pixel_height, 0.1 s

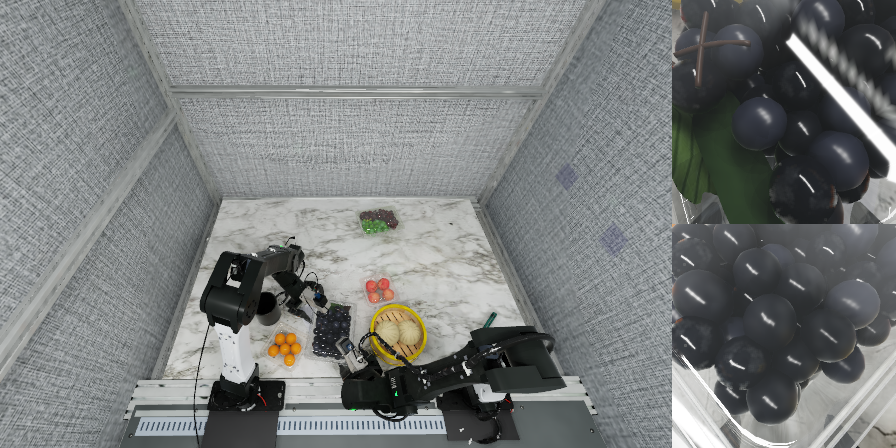R 37 860 196, -45 68 58, 78 -2 62, 47. L -58 860 340, 56 74 -37, -56 1 -83, 70. Camera 889, 0 77 63, 100 0 0

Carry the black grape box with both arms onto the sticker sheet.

R348360032501501501499 L316313029498500501499
